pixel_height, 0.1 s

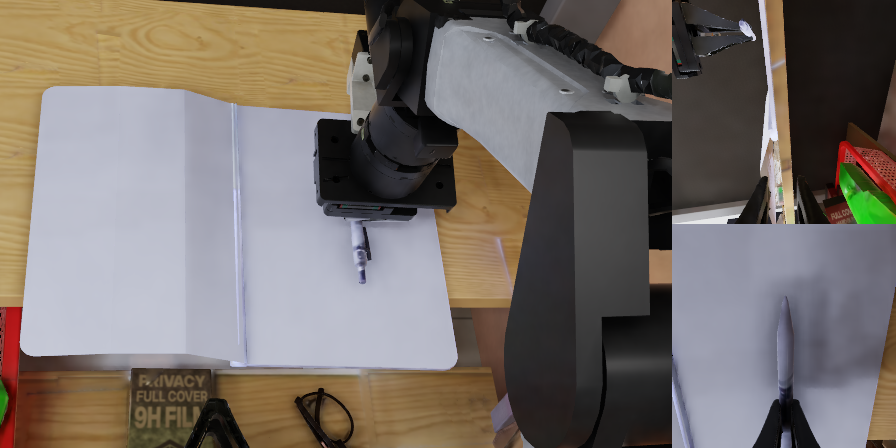R 155 649 458, -2 98 20, 100 0 8, 9. L 55 682 282, -4 9 100, -5 99 -9, 22. Camera 683, 17 81 55, 98 -21 0

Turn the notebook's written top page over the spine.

R350217022498499499494 L214418012501498497499
